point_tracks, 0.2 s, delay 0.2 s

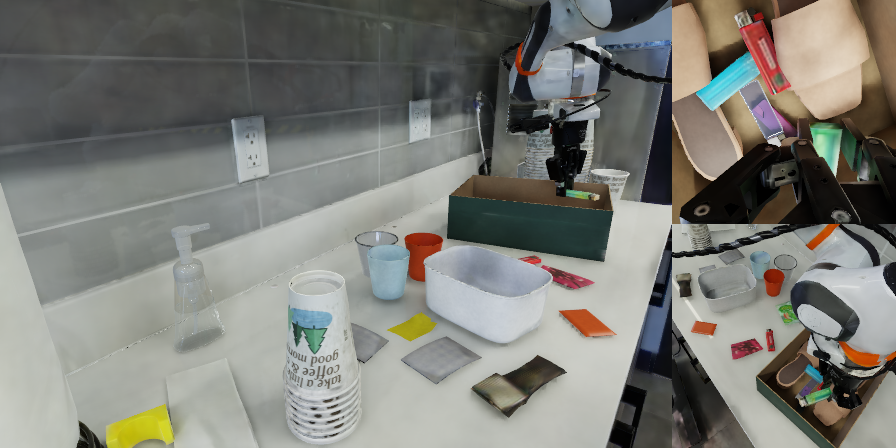R 553 -82 994, 11 95 30, 82 -26 51, 24. Camera 373, -4 -95 -32
0: (567.8, 139.8, 0.958)
1: (559.7, 191.9, 0.983)
2: (569.4, 188.0, 1.005)

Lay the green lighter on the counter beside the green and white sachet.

0: (571.1, 123.5, 0.940)
1: (566.5, 176.1, 0.968)
2: (571.2, 174.5, 0.978)
